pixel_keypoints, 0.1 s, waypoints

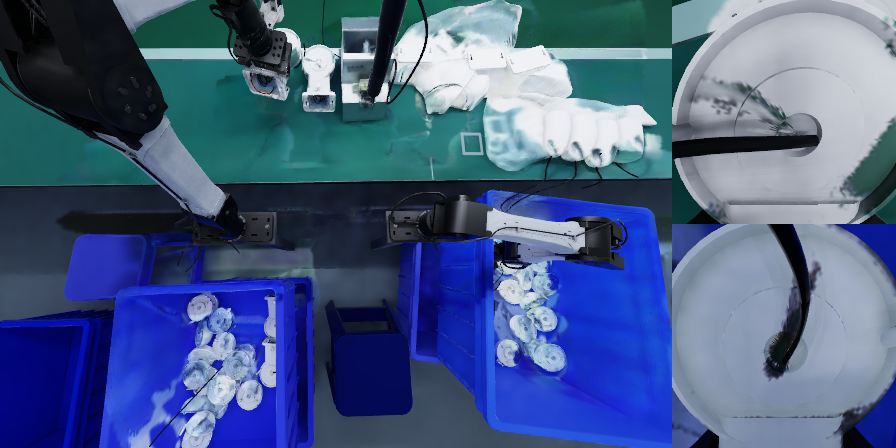R 564 170 919, -5 41 91, -99 -11 0, 63. L -152 -377 535, 6 -6 100, 96 26 -4, 65. Camera 961, 1 -17 -98

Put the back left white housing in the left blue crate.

R652548500645562500620557500 L412219499443280501426274498
